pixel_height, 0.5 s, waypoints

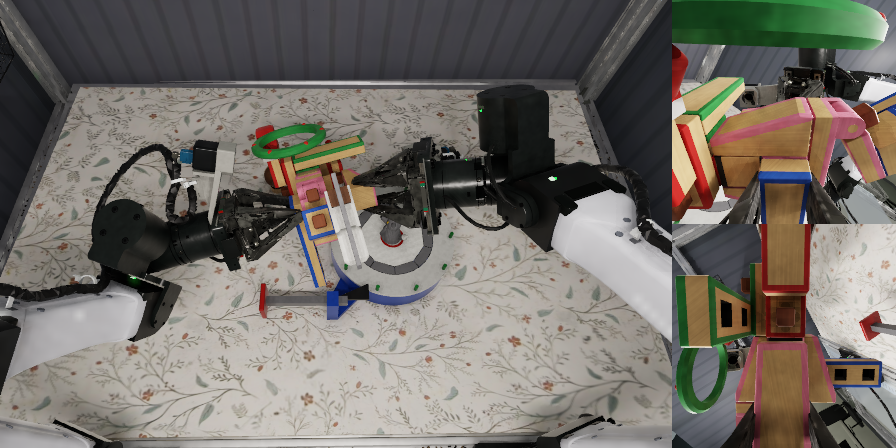R 42 460 304, -95 31 9, 23 84 -50, 31. L -47 474 283, 96 -13 24, 13 -53 -84, 31. Camera 709, 1 87 49, 100 -2 0

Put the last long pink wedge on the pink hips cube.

R354196246500498501469 L293211236500500500469
